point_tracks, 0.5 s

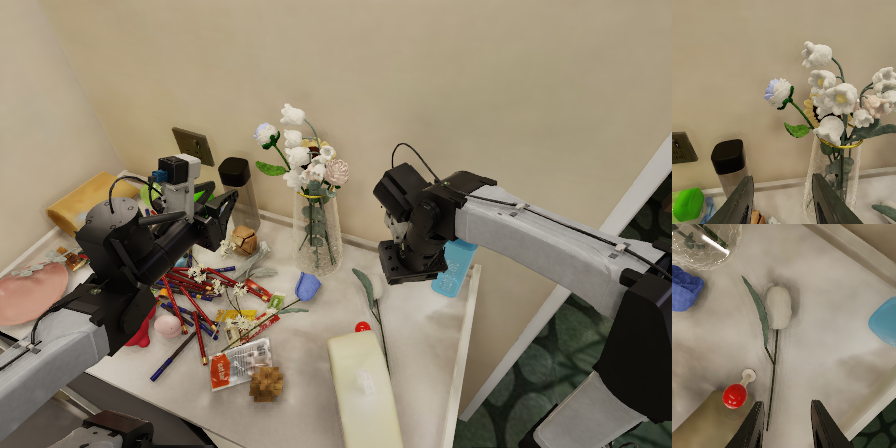R 115 96 686, -12 51 85, 98 -10 19, 35. L -186 -52 617, 44 -64 63, 90 34 -28, 44. Camera 704, 0 -68 -73
0: (419.6, 246.3, 0.584)
1: (385.1, 278.9, 0.681)
2: (413.5, 275.1, 0.691)
10: (168.4, 241.7, 0.541)
11: (237.5, 198.6, 0.608)
12: (205.7, 186.2, 0.625)

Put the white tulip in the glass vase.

0: (398.1, 249.6, 0.616)
1: (372.5, 287.5, 0.706)
2: (399.7, 285.7, 0.712)
10: (132.6, 239.5, 0.565)
11: (212.7, 209.1, 0.617)
12: (189.8, 191.9, 0.645)
